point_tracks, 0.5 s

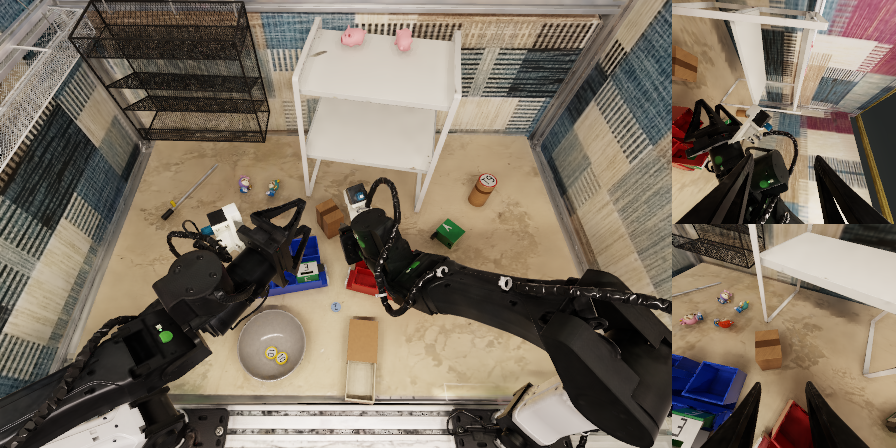R 39 -1 722, -28 -41 87, 93 -34 14, 47. L -55 -6 521, 57 -67 47, -4 -60 -80, 60. Camera 744, -1 -52 -86
0: (376.4, 251.2, 0.618)
1: (339.6, 229.2, 0.718)
2: (369.0, 218.4, 0.727)
10: (244.8, 279.1, 0.464)
11: (296.3, 202.8, 0.489)
12: (302.9, 234.8, 0.553)

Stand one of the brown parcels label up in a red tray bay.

0: (366.8, 247.6, 0.666)
1: (322.5, 232.8, 0.754)
2: (357.6, 215.8, 0.776)
10: (244.8, 279.2, 0.465)
11: (296.3, 202.9, 0.490)
12: (302.9, 234.8, 0.553)
